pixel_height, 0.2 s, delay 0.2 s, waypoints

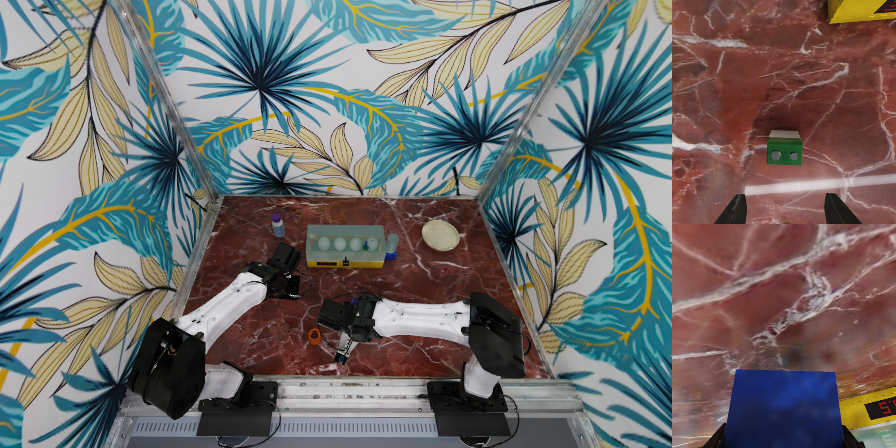R 68 815 296, 4 89 46, -91 -16 39, 56. L -144 801 378, 3 94 35, 100 0 -8, 45. Camera 889, 1 78 62, 100 -1 0

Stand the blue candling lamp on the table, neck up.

R358317060510486478459 L286289088501500500499
